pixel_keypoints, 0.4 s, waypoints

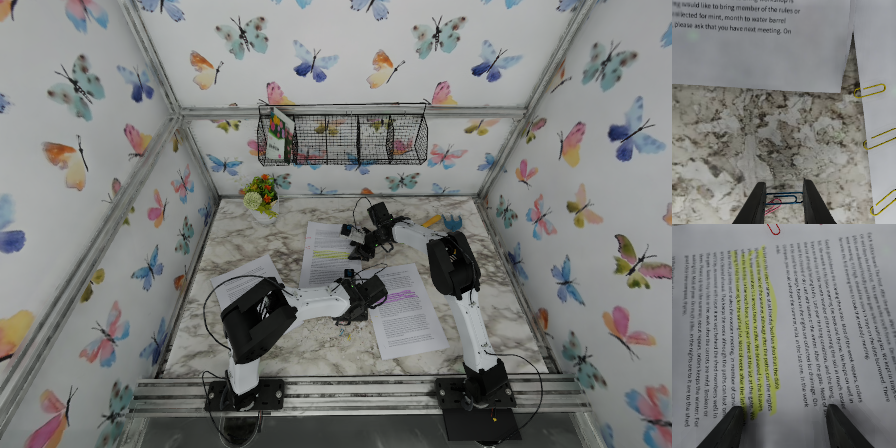R 61 98 1046, -63 40 67, 17 -77 62, 60. L 42 273 886, 2 35 94, 100 -1 -2, 27. Camera 890, 0 -63 -78

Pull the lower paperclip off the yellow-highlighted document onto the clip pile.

R540529516517559521520536514 L514627506522630506503630504
